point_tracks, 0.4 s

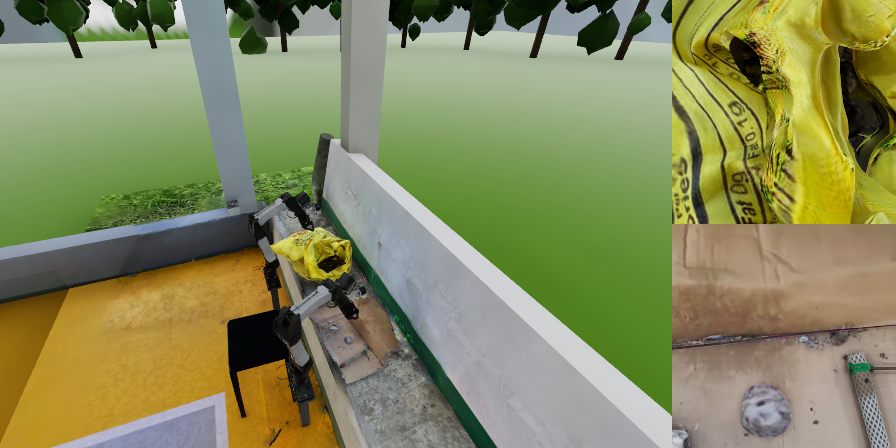R 78 417 1524, 43 63 65, 43 49 -76, 75. L -157 9 1969, 47 63 62, 31 54 -78, 95. Camera 1433, 0 -83 -56
0: (341.7, 299.8, 1.446)
1: (347.7, 305.0, 1.560)
2: (357.2, 318.9, 1.488)
10: (300.0, 212.6, 1.894)
11: (312.9, 230.6, 1.924)
12: (308.2, 220.5, 2.013)

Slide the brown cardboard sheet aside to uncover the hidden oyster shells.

0: (338.1, 289.7, 1.587)
1: (347.5, 295.2, 1.692)
2: (353.5, 306.1, 1.627)
